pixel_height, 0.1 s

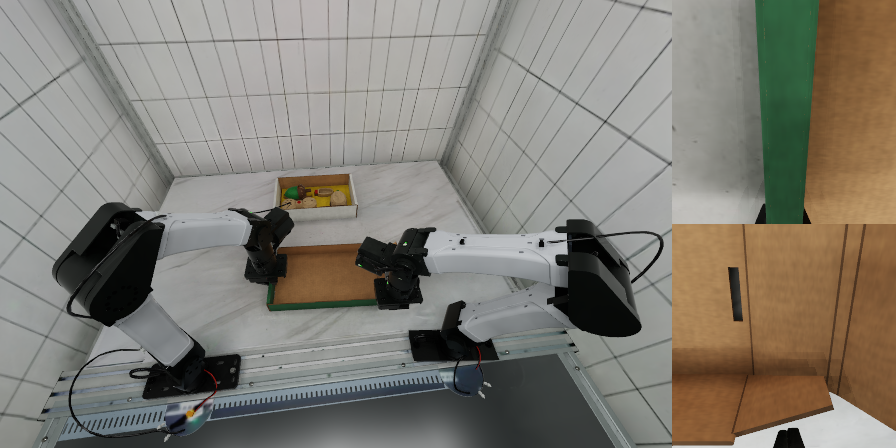R 144 634 281, 2 100 2, 100 -2 6, 0. L -178 655 360, 1 100 2, 100 -1 5, 8. Camera 675, 0 75 66, 100 0 0

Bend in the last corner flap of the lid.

R389300034497502502500 L272282020500501502492
